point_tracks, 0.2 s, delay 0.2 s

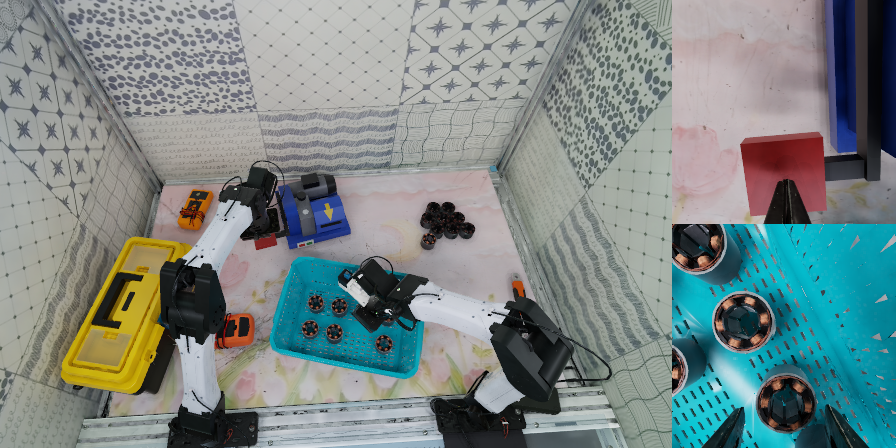R 77 221 978, -26 32 91, 63 -66 41, 55. L -201 22 1046, -5 29 95, 98 -16 10, 2. Camera 995, -1 -56 -83
0: (383.4, 304.0, 0.868)
1: (357.1, 321.2, 0.962)
2: (374.7, 299.4, 0.993)
10: (256.5, 218.8, 0.932)
11: (266.9, 231.5, 1.047)
12: (258.9, 232.8, 1.045)

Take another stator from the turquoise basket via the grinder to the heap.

0: (381.5, 305.4, 0.884)
1: (355.3, 321.2, 0.979)
2: (372.5, 299.8, 1.009)
10: (256.5, 218.7, 0.931)
11: (266.9, 231.4, 1.047)
12: (258.9, 232.8, 1.045)
